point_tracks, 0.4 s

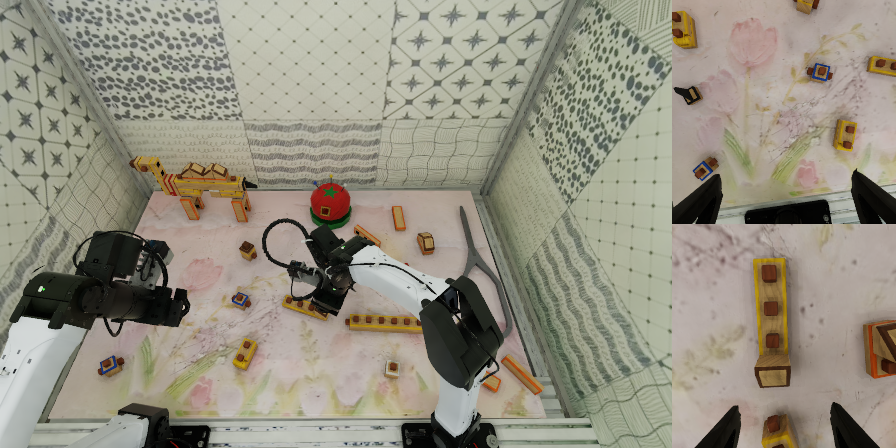R -23 184 861, -23 52 82, 35 -75 57, 63. L -345 161 694, 5 27 96, 99 12 -9, 91. Camera 869, 0 -63 -77
0: (338.3, 279.4, 0.762)
1: (320.5, 312.8, 0.838)
2: (332.7, 283.8, 0.885)
10: (125.5, 301.1, 0.578)
11: (190.2, 308.5, 0.689)
12: (137.4, 300.9, 0.698)

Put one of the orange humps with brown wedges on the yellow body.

0: (337.9, 284.1, 0.775)
1: (320.6, 318.0, 0.847)
2: (332.3, 289.8, 0.896)
10: (125.4, 301.2, 0.578)
11: (190.2, 308.5, 0.689)
12: (137.4, 300.9, 0.698)
